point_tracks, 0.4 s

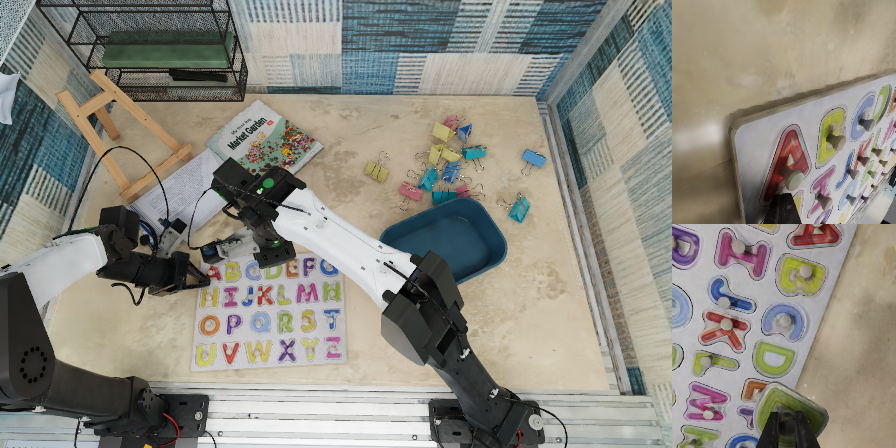R -131 54 737, -20 40 90, -36 -88 31, 8. L -273 118 794, 66 28 70, 75 -31 -58, 0. Camera 791, -1 -40 -92
0: (270.7, 227.7, 0.629)
1: (269.7, 258.6, 0.732)
2: (265.3, 245.4, 0.741)
10: (145.5, 269.6, 0.709)
11: (206.5, 280.1, 0.788)
12: (201.1, 282.3, 0.799)

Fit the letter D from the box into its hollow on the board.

0: (269.8, 237.7, 0.668)
1: (271.5, 267.2, 0.770)
2: (266.8, 259.1, 0.776)
10: (146.0, 272.4, 0.715)
11: (204.3, 284.3, 0.798)
12: (198.4, 286.3, 0.808)
